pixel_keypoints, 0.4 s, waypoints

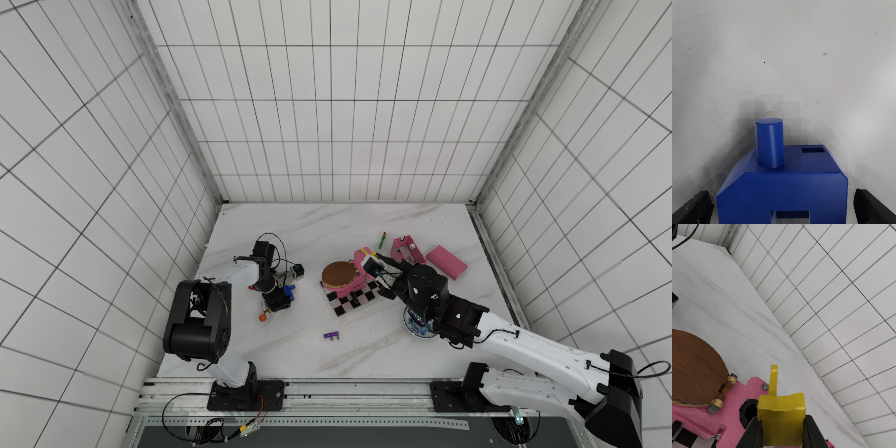R 109 97 715, -49 -46 74, 58 -80 -11, 25. L -185 241 922, 23 52 82, 51 66 -55, 87. Camera 882, 0 -64 -76

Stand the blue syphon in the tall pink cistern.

R572598500539560498543551502 L430588501452623504441589498
